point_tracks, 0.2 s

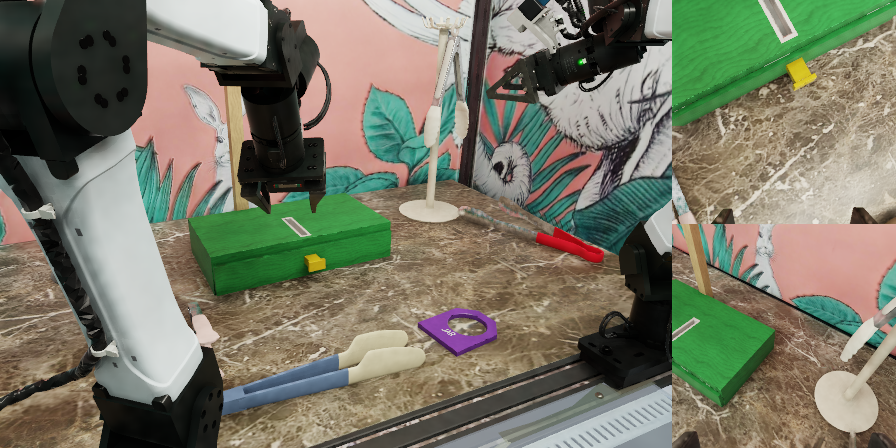R 272 -224 802, -76 15 64, 55 -38 74, 79. L -62 -28 661, 5 60 80, 100 -4 -3, 57. Camera 410, 0 -92 -38
0: (581.2, 60.5, 0.726)
1: (492.9, 92.5, 0.765)
2: (510.9, 81.8, 0.839)
10: (277.6, 137.7, 0.565)
11: (318.9, 202.4, 0.660)
12: (262.0, 204.5, 0.662)

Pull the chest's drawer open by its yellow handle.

0: (581.5, 66.1, 0.757)
1: (494.1, 85.1, 0.801)
2: (515.6, 76.7, 0.870)
10: (295.6, 150.7, 0.604)
11: (322.1, 207.3, 0.707)
12: (269.3, 212.6, 0.696)
